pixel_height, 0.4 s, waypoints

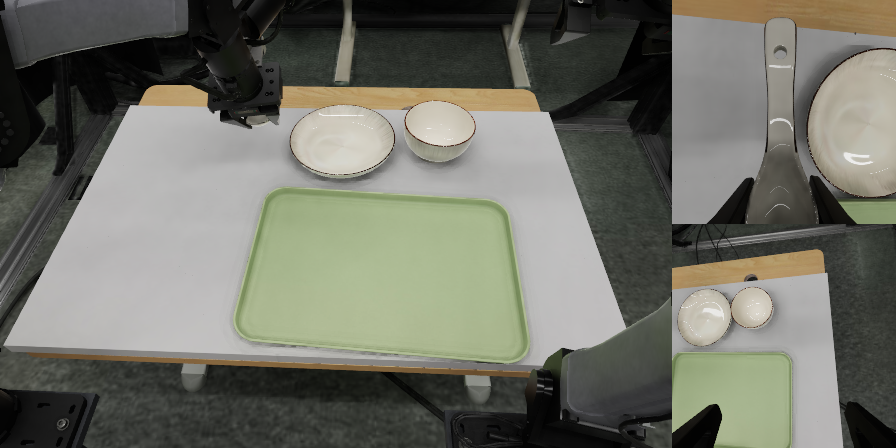R 260 251 437, -4 83 55, 99 10 -9, 91. L -127 466 594, 12 93 35, 99 -12 -1, 41. Camera 562, -2 78 63, 100 3 0

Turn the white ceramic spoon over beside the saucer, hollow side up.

R619064301486493492501 L261154030493505515459
